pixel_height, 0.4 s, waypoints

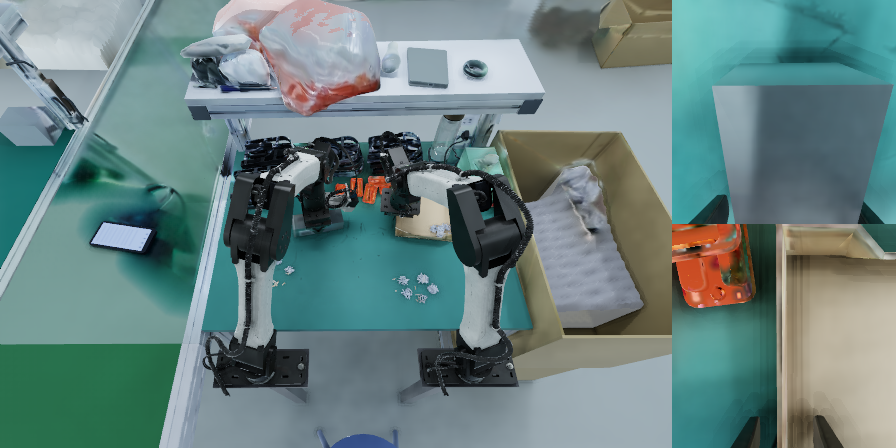R 161 825 535, 4 96 28, 99 -1 -13, 30. L -68 815 499, 0 100 0, 19 0 -98, 65. Camera 844, -1 86 51, 100 2 0

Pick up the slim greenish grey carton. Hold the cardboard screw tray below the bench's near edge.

R396210019502500500470 L316221028499500500435
